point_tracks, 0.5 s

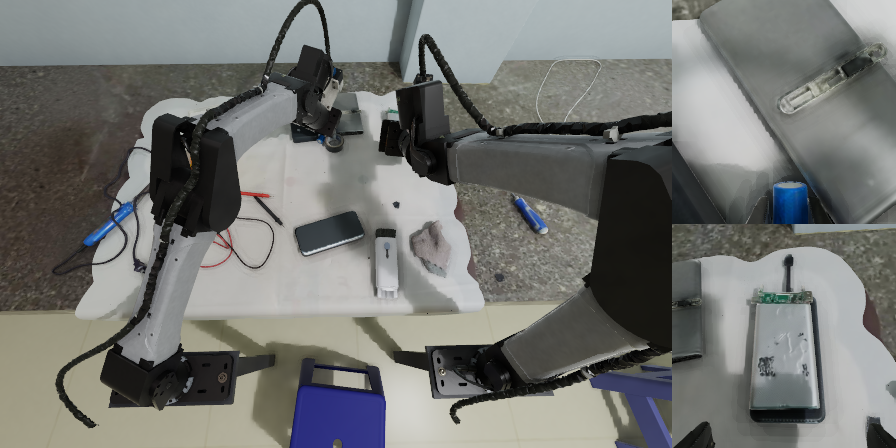R 158 -200 596, 9 -45 89, 99 10 -5, 82. L -20 -262 709, 27 -12 96, 88 43 -19, 22. Camera 552, 0 -42 -91
0: (416.1, 144.3, 0.490)
1: (383.9, 132.4, 0.599)
2: (430.0, 136.1, 0.593)
10: (312.4, 112.9, 0.595)
11: (335.2, 128.0, 0.705)
12: (321.5, 122.5, 0.713)

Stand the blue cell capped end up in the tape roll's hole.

0: (415.7, 143.8, 0.490)
1: (383.5, 131.8, 0.599)
2: (429.7, 135.6, 0.594)
10: (312.4, 113.0, 0.595)
11: (333.5, 127.4, 0.706)
12: (323.1, 123.2, 0.712)
